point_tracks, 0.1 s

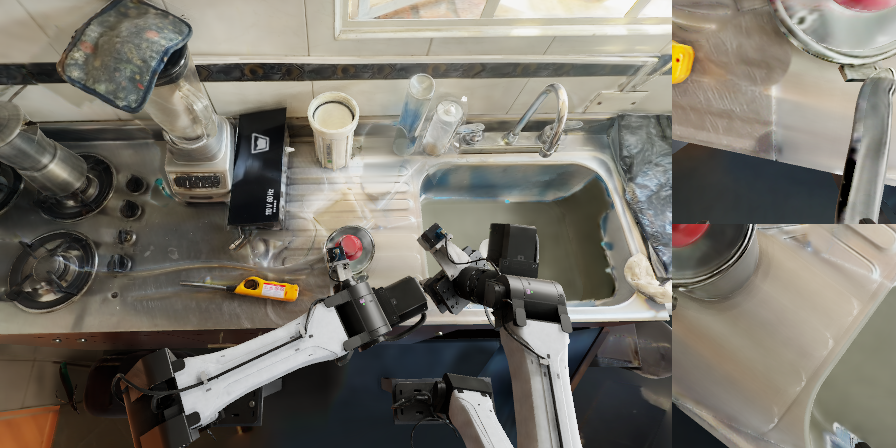R 193 96 701, -32 -2 95, 77 -58 25, 68. L 16 161 696, -9 12 99, 97 -20 11, 65. Camera 841, 0 -37 -93
0: (480.0, 285.4, 0.587)
1: (420.1, 288.5, 0.689)
2: (452.2, 260.5, 0.712)
10: (353.3, 316.9, 0.577)
11: (366.1, 303.7, 0.701)
12: (322.9, 313.8, 0.691)

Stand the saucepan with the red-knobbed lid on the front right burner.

0: (481.7, 283.1, 0.580)
1: (420.0, 284.9, 0.682)
2: (452.2, 255.6, 0.703)
10: (365.2, 321.5, 0.570)
11: (379.4, 305.4, 0.692)
12: (334.5, 310.5, 0.687)
